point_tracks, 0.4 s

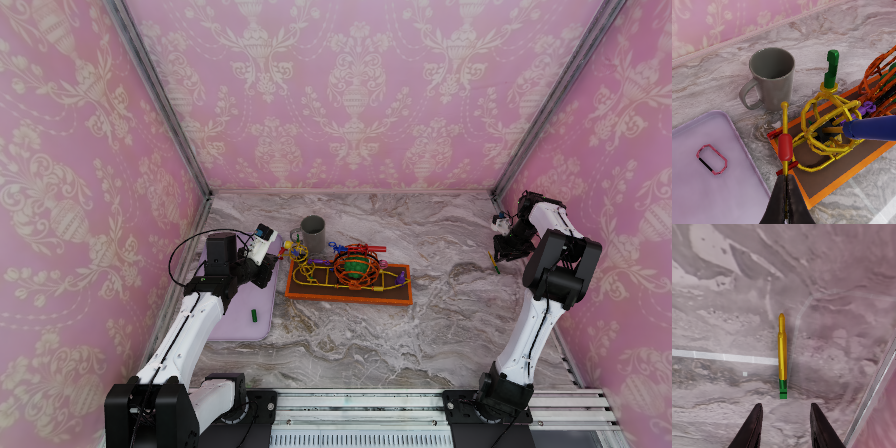R 532 109 974, 0 63 78, 100 -7 5, 34. L -169 96 820, 46 -15 88, 82 44 -36, 3. Camera 882, 0 -63 -78
0: (520.2, 235.6, 0.881)
1: (494.4, 258.7, 0.972)
2: (510.8, 257.5, 0.975)
10: (240.4, 272.2, 0.715)
11: (276.4, 261.6, 0.816)
12: (270.0, 257.5, 0.824)

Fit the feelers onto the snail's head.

0: (520.2, 235.6, 0.880)
1: (494.3, 258.8, 0.972)
2: (511.0, 257.5, 0.975)
10: (240.3, 272.4, 0.714)
11: (276.2, 261.5, 0.815)
12: (270.6, 257.8, 0.822)
